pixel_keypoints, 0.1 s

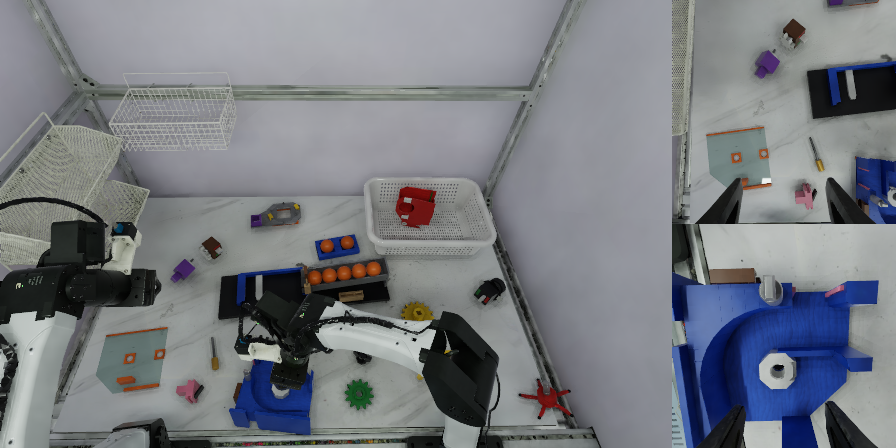R -110 318 777, -31 69 66, 10 -66 74, 56. L -379 123 707, -2 17 99, 100 -1 2, 58. Camera 891, 1 -65 -76

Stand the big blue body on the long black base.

R462687507446753505453702506 L269595500326594500288595500
